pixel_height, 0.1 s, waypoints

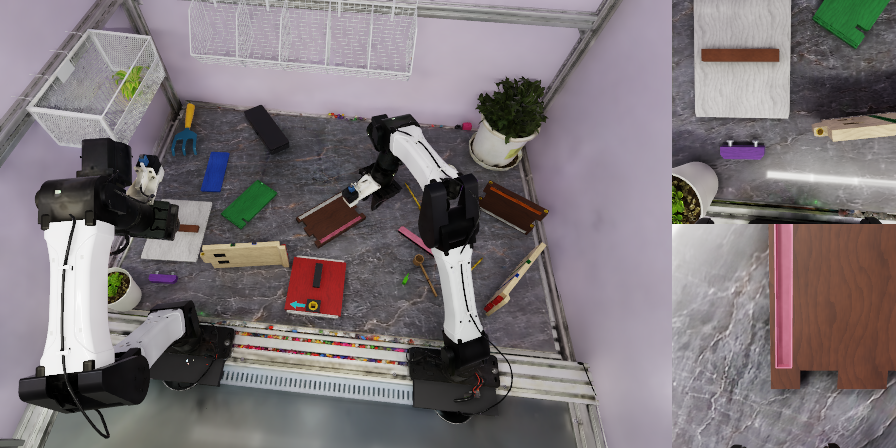R 112 821 545, -21 97 -16, -58 1 81, 32. L -337 633 360, -4 93 37, 100 6 -5, 61. Camera 888, 2 87 50, 100 -2 0

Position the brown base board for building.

R367208043502501501499 L158224256500500500499
